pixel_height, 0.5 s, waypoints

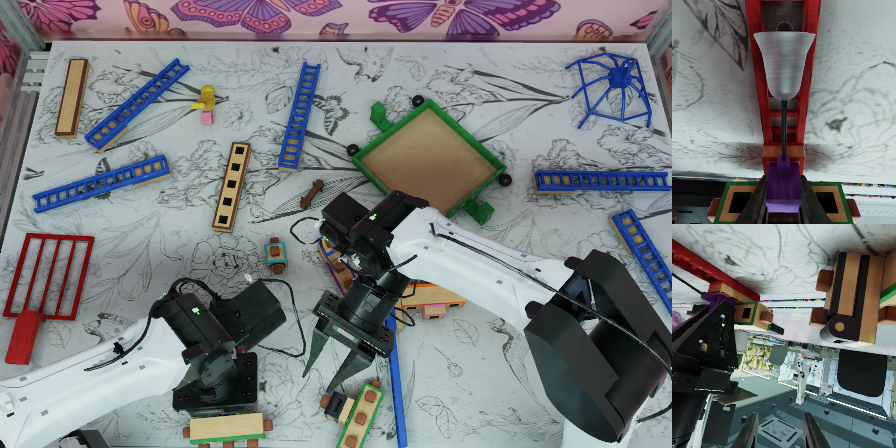R -21 736 118, -52 51 -69, 85 19 -50, 31. L -149 823 97, 1 98 -18, 100 0 8, 21. Camera 866, 0 92 40, 100 0 0

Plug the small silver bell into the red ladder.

R321375130500500500501 L228402043500500499524
